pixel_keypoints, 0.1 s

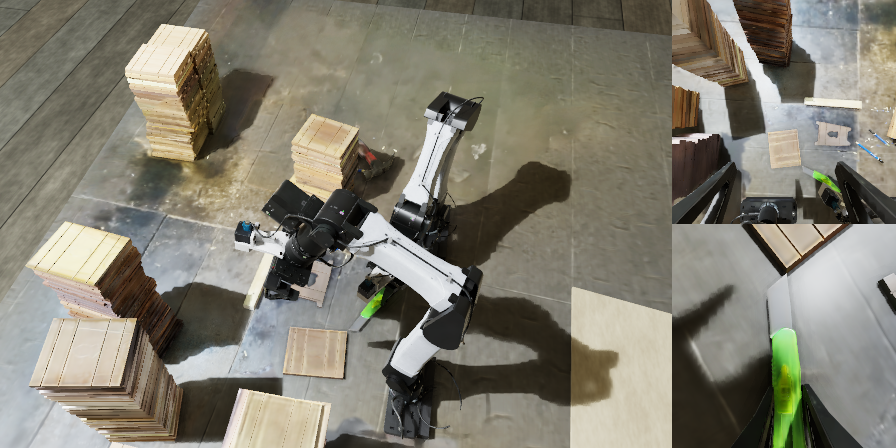R 106 182 1354, -28 82 51, -75 -51 42, 30. L -110 93 1032, -49 46 74, 20 -77 61, 95. Camera 1193, 0 -62 -79

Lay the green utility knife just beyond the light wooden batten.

R560549500546609506541601497
